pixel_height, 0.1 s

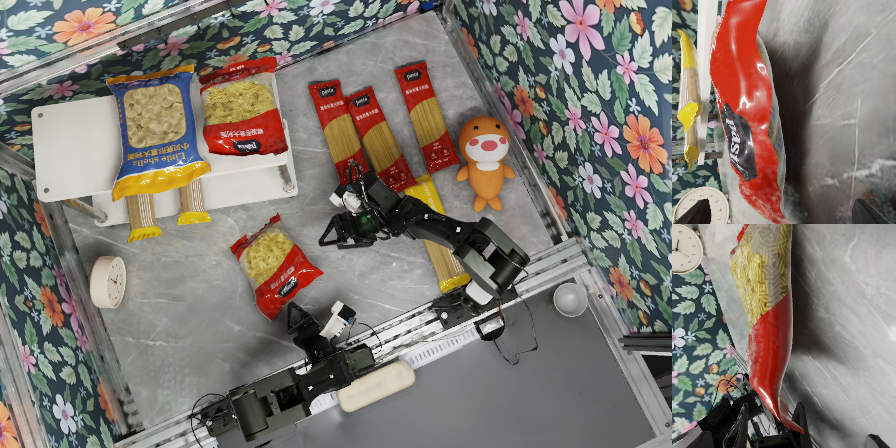R -9 1431 227, -77 53 -36, 56 83 3, 75. L -90 1469 65, -44 41 80, 36 89 -27, 76. Camera 1524, 0 98 19, 100 0 0

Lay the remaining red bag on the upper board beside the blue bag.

R323244079491500516501 L299310067509501500501
